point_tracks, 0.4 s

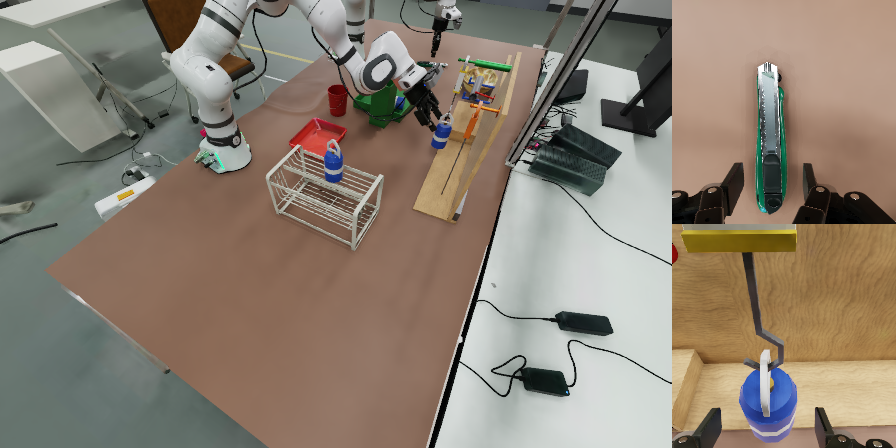R 373 -366 1017, 65 67 35, -46 72 -52, 82. L 541 -952 1542, 1 59 81, -19 79 -58, 53. Camera 757, -1 -59 -80
0: (419.6, 97.2, 0.976)
1: (441.2, 117.2, 1.044)
2: (433.6, 131.9, 0.991)
10: (439.4, 28.2, 1.445)
11: (433.1, 56.1, 1.521)
12: (432.9, 50.4, 1.563)

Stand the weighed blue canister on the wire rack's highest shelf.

0: (425.1, 105.1, 0.989)
1: (446.1, 124.5, 1.057)
2: (438.9, 139.2, 1.003)
10: (439.1, 27.4, 1.446)
11: (433.2, 55.4, 1.522)
12: (432.6, 49.7, 1.564)
